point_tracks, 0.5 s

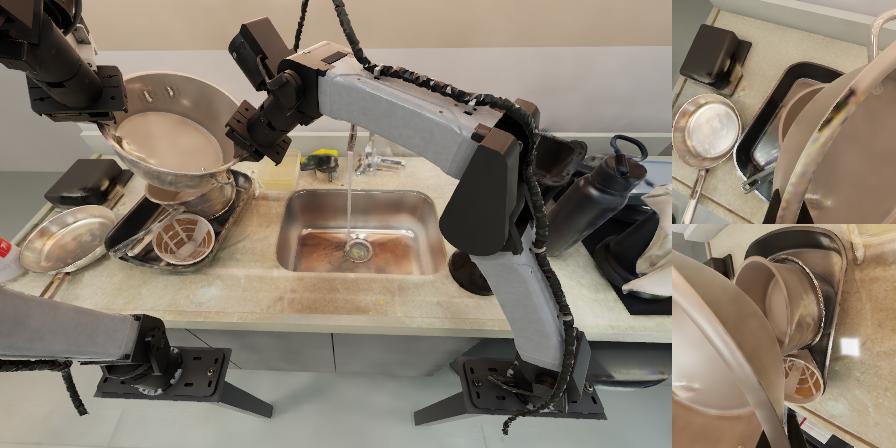R -180 -130 514, -67 26 69, 70 53 48, 8. L -372 -171 446, -32 12 94, 92 -18 34, 7. Camera 718, -2 -62 -78
0: (272.7, 121.8, 0.431)
1: (233.6, 150.2, 0.508)
2: (246.4, 159.7, 0.521)
10: (61.7, 72.0, 0.333)
11: (117.4, 118.6, 0.451)
12: (97.4, 119.4, 0.442)

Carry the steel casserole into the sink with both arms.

0: (273.2, 123.0, 0.430)
1: (237.1, 152.8, 0.510)
2: (246.3, 159.8, 0.519)
10: (60.0, 71.6, 0.331)
11: (114.4, 117.7, 0.447)
12: (99.5, 118.3, 0.440)
